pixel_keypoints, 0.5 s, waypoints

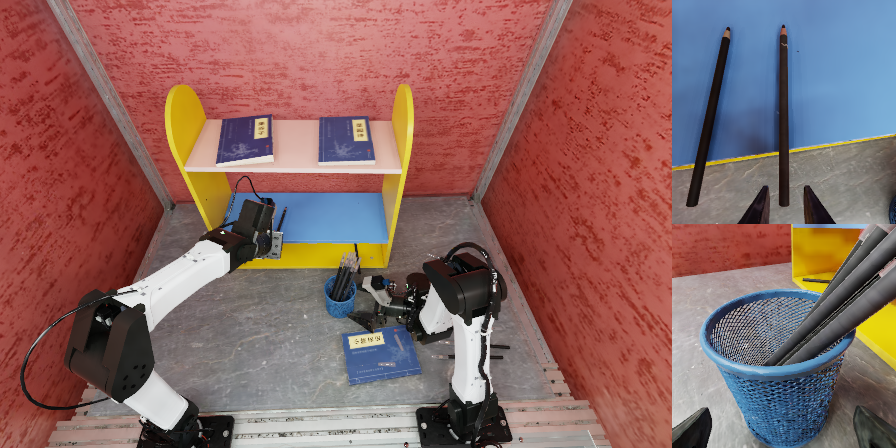R 55 216 887, -95 -5 32, 26 -69 68, 93. L -176 49 858, 8 0 100, 99 11 -8, 23. Camera 855, 0 -66 -75

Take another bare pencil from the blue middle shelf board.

R578625433527645466543596477 L426528559445524551434521550
